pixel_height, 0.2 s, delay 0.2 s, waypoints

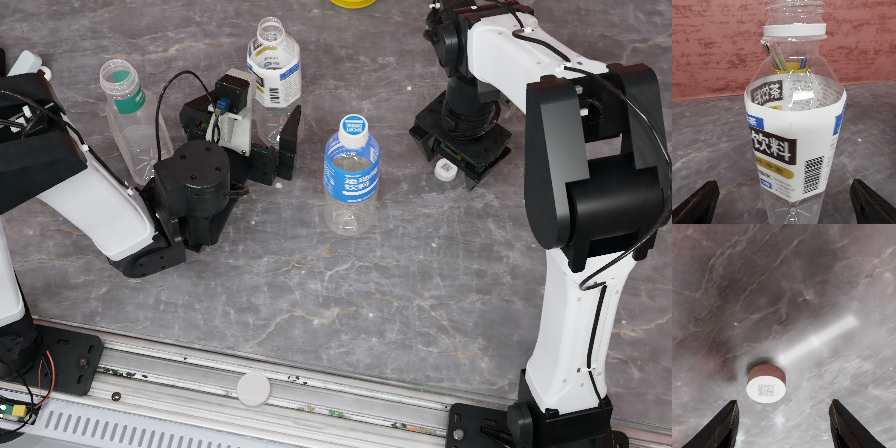R 157 815 483, 1 100 -6, 72 -4 -69, 60. L -90 737 525, 31 11 94, 95 3 -32, 90. Camera 847, 1 90 44, 100 -1 0

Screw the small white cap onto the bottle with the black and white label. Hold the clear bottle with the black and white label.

R445169012505499501501 L270082121505503495501
